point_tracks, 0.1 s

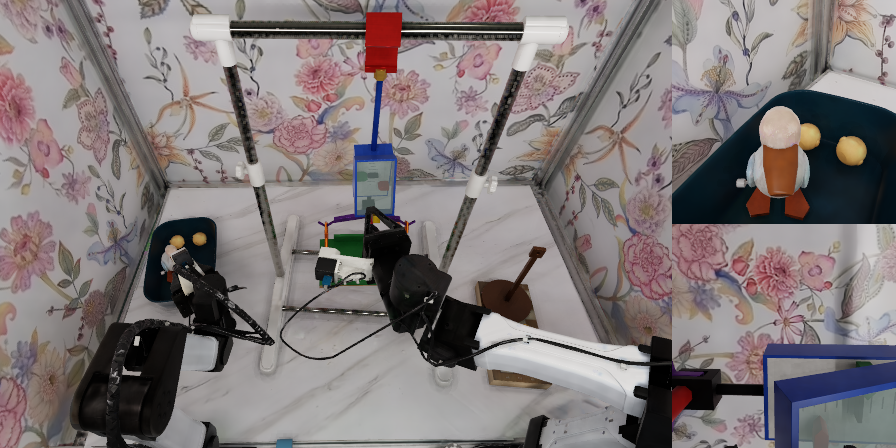R 62 -2 695, -24 -75 62, 0 -63 -77, 45. L -328 107 893, -59 -48 65, 80 -46 39, 47. Camera 887, 0 -64 -77
0: (395.3, 281.3, 0.622)
1: (370.7, 234.3, 0.720)
2: (373.2, 210.3, 0.671)
10: (207.9, 306.0, 0.815)
11: (201.2, 265.0, 0.906)
12: (172.5, 280.3, 0.880)

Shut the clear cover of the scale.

0: (390.4, 280.2, 0.640)
1: (366.4, 234.6, 0.738)
2: (367.7, 212.9, 0.692)
10: (208.0, 306.1, 0.815)
11: (201.1, 265.1, 0.906)
12: (172.6, 280.2, 0.880)
